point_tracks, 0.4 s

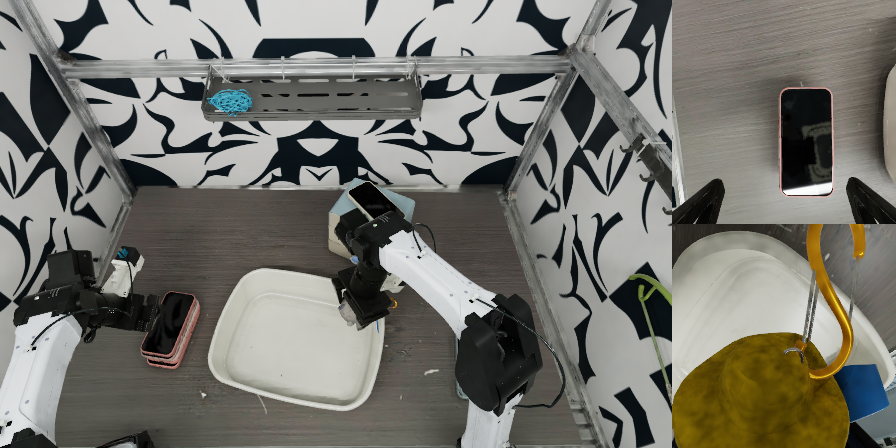R 34 181 824, -22 70 68, 50 68 -53, 65. L -406 170 821, 5 18 98, 99 14 -8, 90. Camera 910, 0 -62 -78
0: (368.9, 276.8, 0.742)
1: (342.0, 296.4, 0.846)
2: (363.7, 329.6, 0.801)
10: (99.7, 309.1, 0.703)
11: (162.4, 311.9, 0.817)
12: (110.9, 303.3, 0.825)

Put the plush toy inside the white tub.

0: (339.4, 290.4, 0.734)
1: (319.4, 316.1, 0.827)
2: (332.0, 333.3, 0.806)
10: (99.7, 309.1, 0.703)
11: (162.4, 312.0, 0.817)
12: (110.9, 303.5, 0.825)
